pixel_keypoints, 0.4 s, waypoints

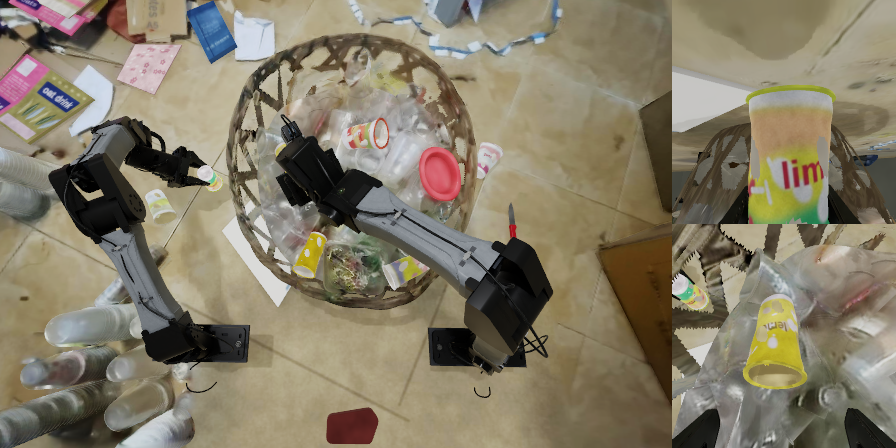R -68 -113 689, -32 -35 88, 86 -49 12, 79. L -364 -136 900, 70 18 69, 5 -98 20, 43. Camera 964, -1 -25 -97

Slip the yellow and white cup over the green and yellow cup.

R481440498448434498486405496 L336424556380430549377455547
